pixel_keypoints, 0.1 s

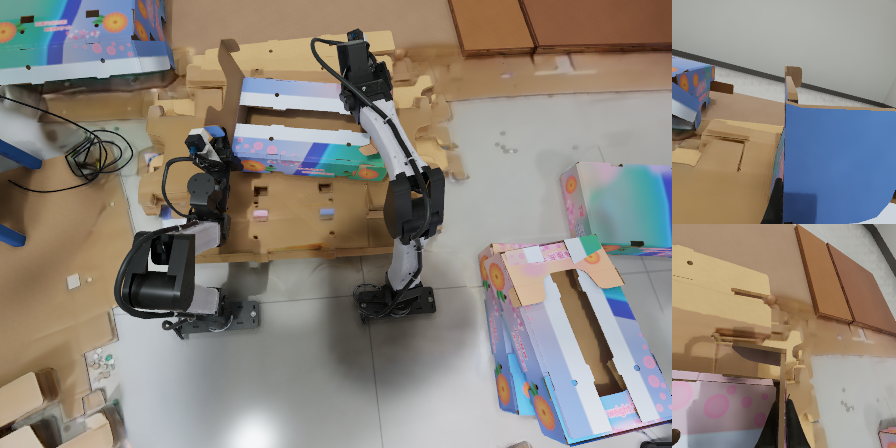R 103 -371 944, 35 -53 77, 87 -13 -48, 3. L -276 -220 915, 3 -97 24, 97 -3 -23, 3. Camera 1017, 3 -36 -93

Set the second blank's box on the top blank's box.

R527288483538272483544268487 L381428483388357483382357481
